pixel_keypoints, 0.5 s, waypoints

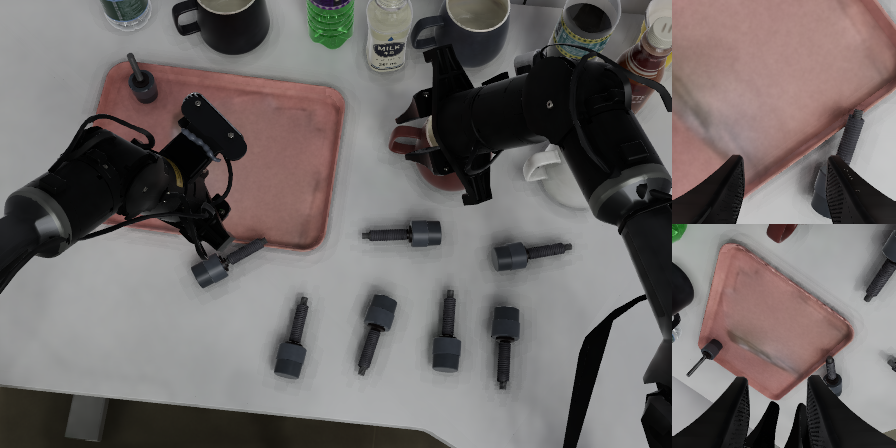R 78 -87 820, -47 4 88, 27 96 11, 29. L -145 -24 910, 18 9 98, 70 69 -19, 44. Camera 950, 0 -34 -94

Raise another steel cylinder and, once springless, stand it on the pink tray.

R635371449529355436542440438 L388477552393580531370516536
